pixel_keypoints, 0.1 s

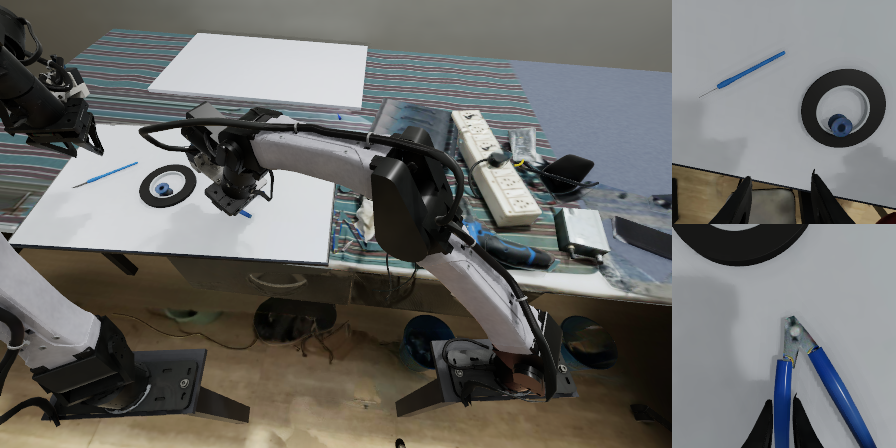R -218 -41 629, -40 32 86, 54 -67 51, 13. L -461 -136 546, -6 40 91, 99 -8 10, 40. Camera 561, 3 -59 -81

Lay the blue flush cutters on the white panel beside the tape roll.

R404433500390481494405461505 L193313500270388501231391500
